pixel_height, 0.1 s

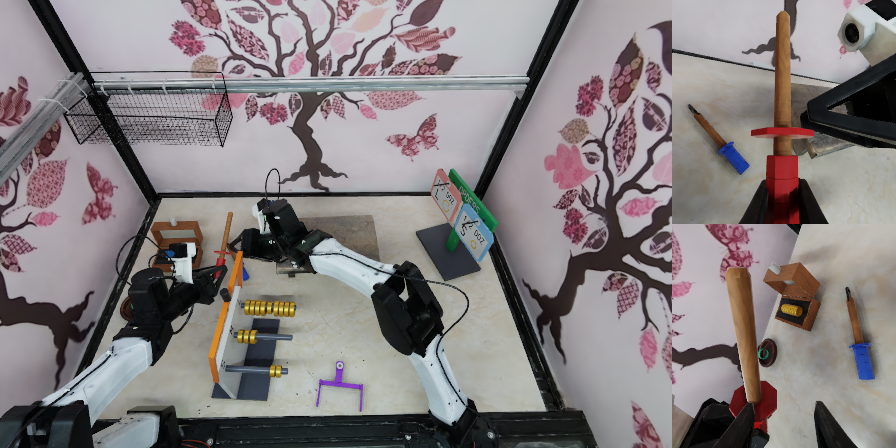R -237 703 510, -84 47 26, 54 77 35, 44. L -286 723 457, 47 31 83, 85 -42 -33, 20. Camera 889, 0 77 64, 100 0 0

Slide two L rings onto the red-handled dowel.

R254247201515488495511 L220275153496501501480
